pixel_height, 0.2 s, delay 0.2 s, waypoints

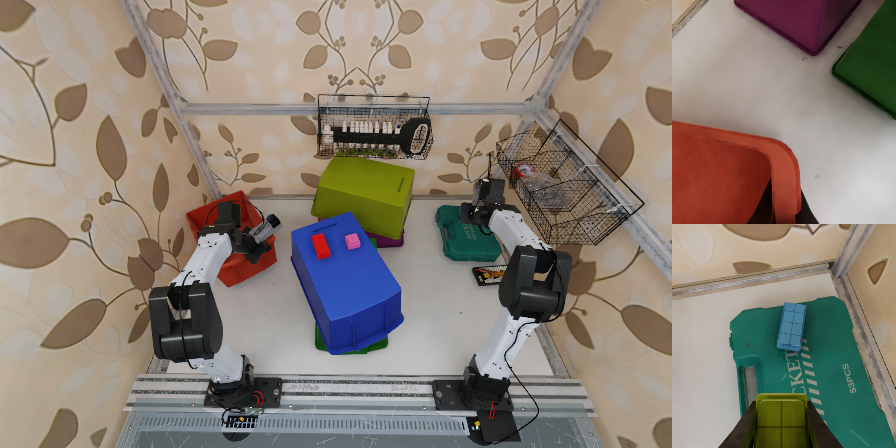R 456 737 662, 16 74 66, 97 -1 -22, 31. L -227 740 529, 36 81 46, 66 12 -74, 9. Camera 888, -1 76 65, 100 1 0

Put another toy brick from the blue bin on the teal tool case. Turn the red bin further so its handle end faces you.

R469220080505508500469 L248262143499551497491
